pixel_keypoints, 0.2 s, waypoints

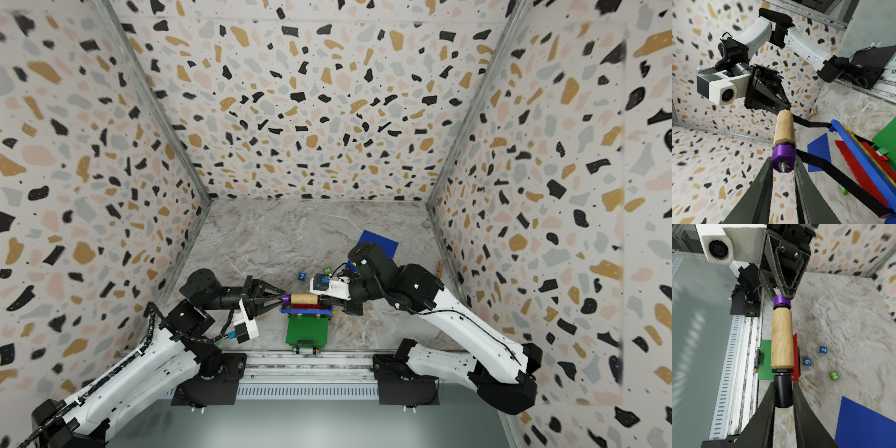R -22 193 606, -74 37 56, 1 -83 56, 18. L -139 190 607, 100 1 6, -4 84 55, 22. Camera 872, 4 -64 -76

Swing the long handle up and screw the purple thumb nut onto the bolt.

R529596500491617508492605492 L399609501447612490446606507
